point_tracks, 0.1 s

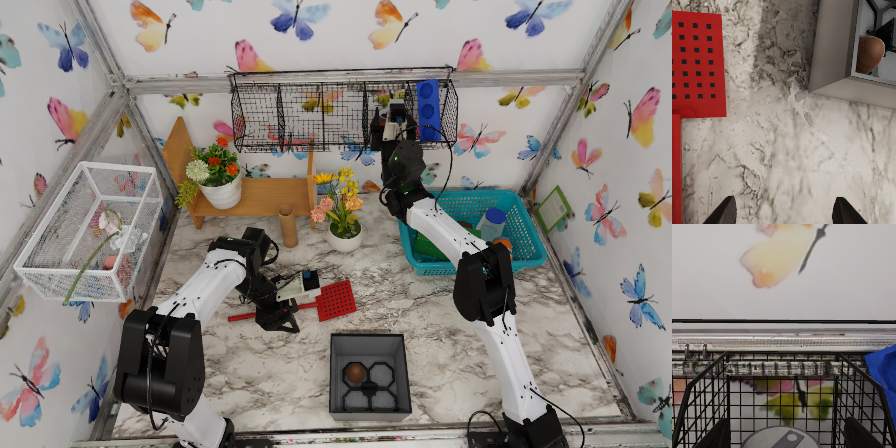R 131 -269 901, -1 -93 35, 100 -1 0, 60. L -96 211 835, 53 64 56, 12 60 -79, 54. Camera 886, -1 -65 -76
0: (393.6, 155.8, 0.859)
1: (373.6, 112.6, 0.901)
2: (407.0, 112.2, 0.901)
10: (258.5, 289.3, 0.768)
11: (293.5, 332.0, 0.806)
12: (292.6, 305.6, 0.864)

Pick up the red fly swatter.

0: (393.8, 155.8, 0.859)
1: (373.4, 113.5, 0.904)
2: (406.5, 112.7, 0.904)
10: (252.3, 282.6, 0.783)
11: (282.1, 324.7, 0.832)
12: (281.0, 298.1, 0.887)
